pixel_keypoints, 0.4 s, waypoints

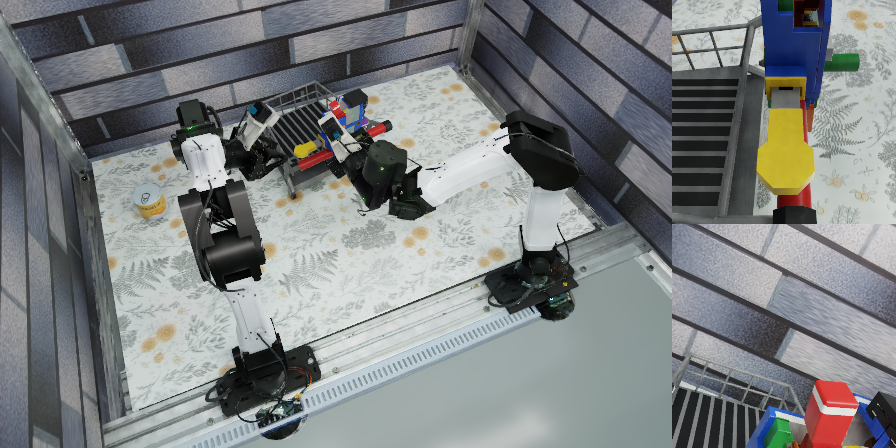R -3 -196 993, -43 -77 48, 83 -55 -14, 0. L -124 -152 1028, 73 -14 66, 55 69 -47, 45. Camera 955, 0 -59 -81

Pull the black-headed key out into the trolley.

R525420500 L393399501452411497435380502
